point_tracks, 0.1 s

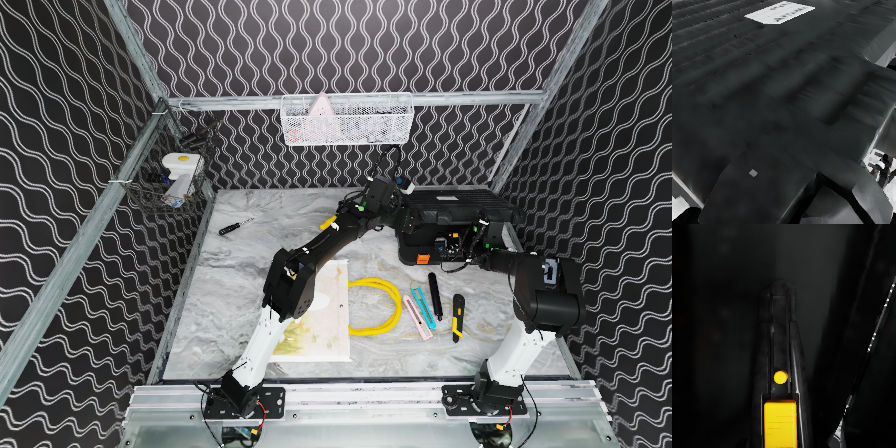R 427 37 1033, 1 -23 97, -17 -96 -23, 29. L 225 -17 922, 77 6 63, 60 27 -76, 79. Camera 902, -2 -61 -79
0: (477.4, 245.7, 0.916)
1: (462.5, 241.9, 1.038)
2: (461.4, 228.1, 1.027)
10: (383.6, 215.0, 0.846)
11: (423.5, 222.5, 0.885)
12: (398.0, 214.3, 0.959)

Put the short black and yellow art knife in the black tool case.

0: (476.7, 245.9, 0.918)
1: (461.8, 244.9, 1.042)
2: (460.3, 226.9, 1.029)
10: (384.2, 215.1, 0.845)
11: (421.3, 222.0, 0.891)
12: (401.3, 215.2, 0.949)
